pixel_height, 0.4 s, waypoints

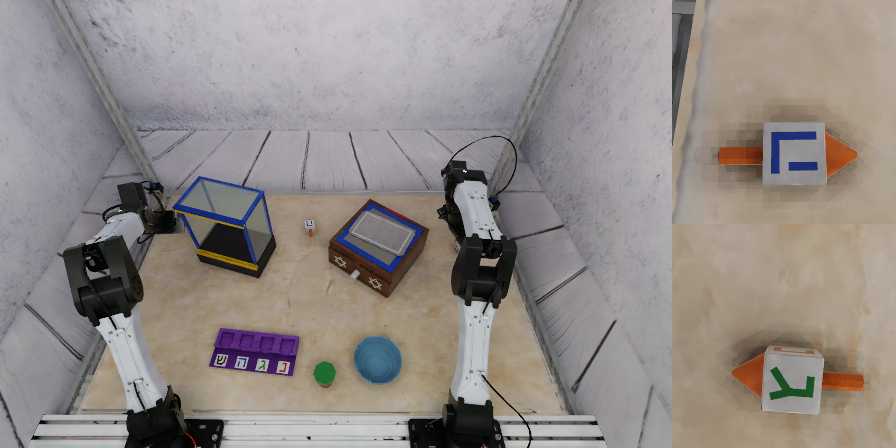R 360 791 641, 32 94 11, 31 1 -95, 92. L -516 811 700, -5 76 64, 100 1 6, 92. Camera 879, 0 76 65, 100 0 0

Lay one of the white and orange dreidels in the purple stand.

R460233088 L176224016499499499500
